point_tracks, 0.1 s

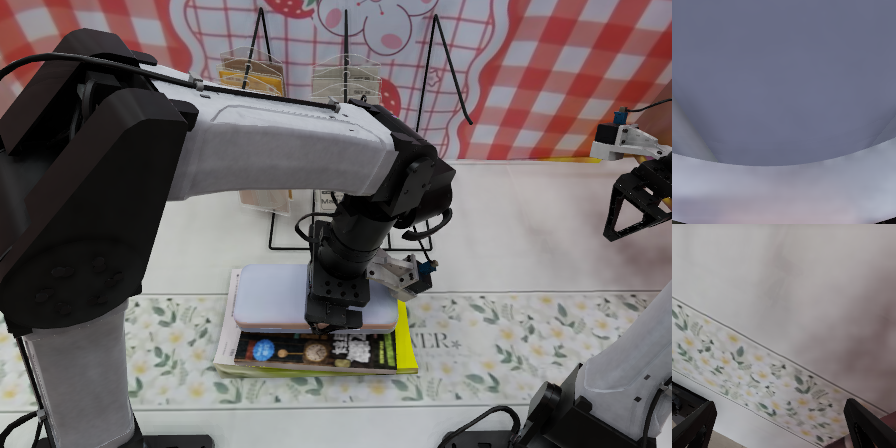R 397 1 567, -22 69 69, 87 -18 46, 94. L -20 94 547, -30 61 74, 0 77 -64, 86. Camera 551, 1 -62 -78
0: (708.1, 151.8, 0.484)
1: (609.6, 232.6, 0.540)
2: (656.2, 217.1, 0.593)
10: (350.8, 243.1, 0.458)
11: (319.7, 335.2, 0.513)
12: (321.5, 262.6, 0.580)

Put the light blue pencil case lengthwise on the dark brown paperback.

0: (708.0, 151.8, 0.484)
1: (609.3, 232.7, 0.540)
2: (656.2, 217.2, 0.593)
10: (352.3, 253.1, 0.466)
11: (321.7, 340.0, 0.523)
12: (323.3, 271.8, 0.586)
